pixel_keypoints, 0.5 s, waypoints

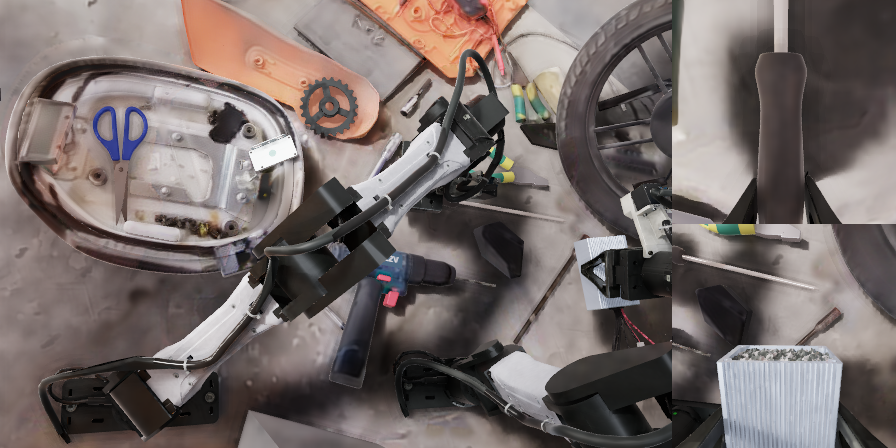R 386 62 852, -29 -2 96, 95 -6 29, 65. L 115 -49 950, -10 25 96, -9 96 -26, 30. Camera 884, 21 -22 -95

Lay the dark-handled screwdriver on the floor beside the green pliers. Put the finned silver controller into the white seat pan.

R841578500758566507783563493 L591417498571487496574427501
